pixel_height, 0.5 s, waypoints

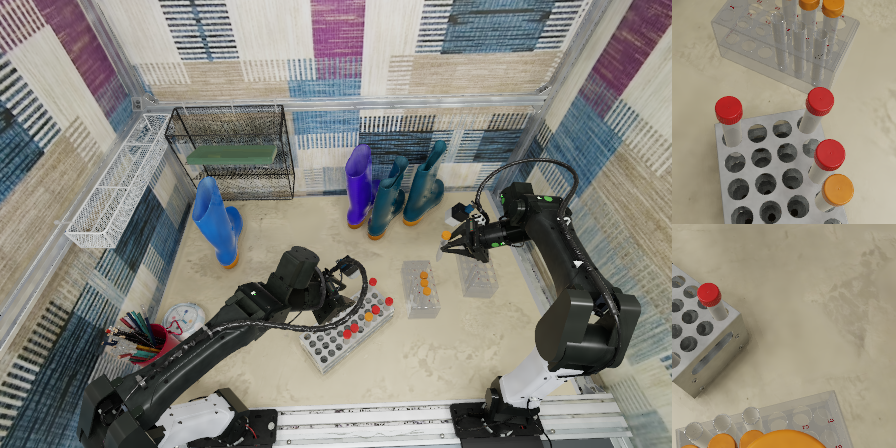R 263 652 455, -77 61 17, 23 1 97, 15. L 12 671 333, 70 63 34, 45 -2 -89, 41. Camera 887, -1 78 63, 100 1 0

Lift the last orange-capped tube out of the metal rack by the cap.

R493245231504521504495 L353316176500479505501
